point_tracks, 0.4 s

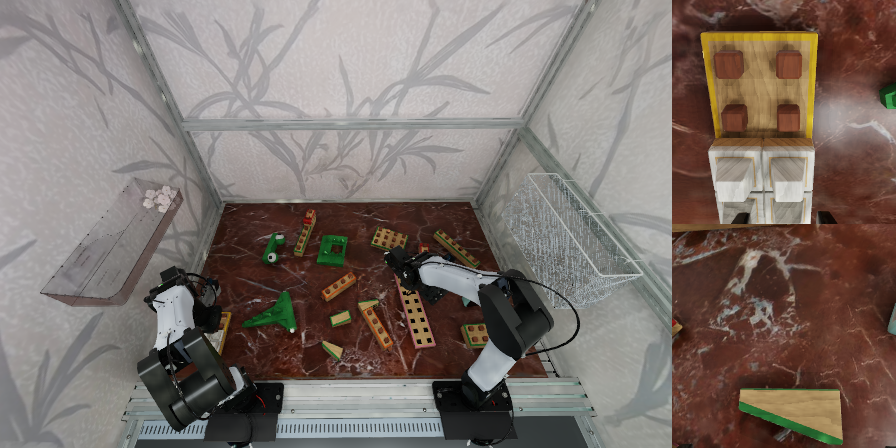R 313 190 895, 58 20 79, 51 67 -54, 84. L -365 303 799, 0 62 78, 100 0 0, 29. Camera 886, -1 -64 -77
0: (419.3, 280.9, 0.800)
1: (421.0, 270.0, 0.923)
2: (443.3, 294.9, 0.867)
10: (194.4, 312.7, 0.705)
11: (219.5, 327.8, 0.799)
12: (202.8, 327.7, 0.799)

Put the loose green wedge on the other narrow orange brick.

0: (417.6, 282.9, 0.813)
1: (420.8, 271.8, 0.935)
2: (442.7, 296.1, 0.877)
10: (192.8, 312.6, 0.693)
11: (217.9, 328.5, 0.786)
12: (200.8, 328.3, 0.786)
